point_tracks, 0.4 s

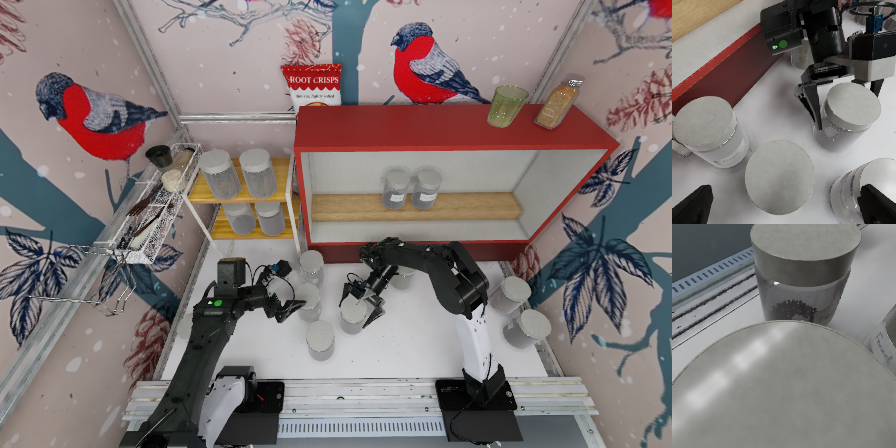R 53 272 831, -59 80 -2, -72 -52 47, 91. L -115 179 752, 74 0 67, 51 65 -56, 92. Camera 883, 0 -65 -76
0: (377.1, 281.8, 0.833)
1: (367.7, 326.6, 0.805)
2: (340.3, 302.0, 0.857)
10: (252.5, 297.4, 0.672)
11: (303.1, 306.1, 0.721)
12: (285.6, 274.1, 0.784)

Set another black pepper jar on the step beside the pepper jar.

0: (376.1, 282.5, 0.838)
1: (366.5, 327.1, 0.811)
2: (339.2, 302.1, 0.862)
10: (252.5, 297.3, 0.672)
11: (303.1, 306.1, 0.720)
12: (285.6, 274.0, 0.784)
